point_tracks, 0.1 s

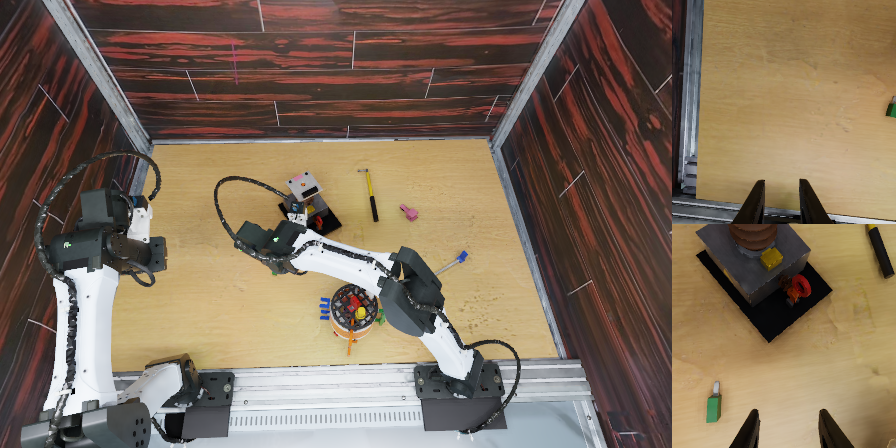R -82 60 913, 14 -5 99, 99 7 -13, 38. L -375 70 768, -8 14 99, 99 -9 10, 26. Camera 936, 1 -50 -86
0: (290.1, 255.1, 0.794)
1: (291.3, 247.7, 0.916)
2: (314.4, 249.5, 0.909)
10: (127.2, 254.7, 0.650)
11: (166.1, 257.0, 0.770)
12: (143.2, 259.2, 0.766)

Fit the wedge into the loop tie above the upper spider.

0: (278.6, 267.9, 0.797)
1: (281.6, 254.5, 0.918)
2: (304.7, 257.0, 0.910)
10: (127.5, 253.9, 0.651)
11: (168.0, 256.3, 0.772)
12: (144.9, 258.6, 0.768)
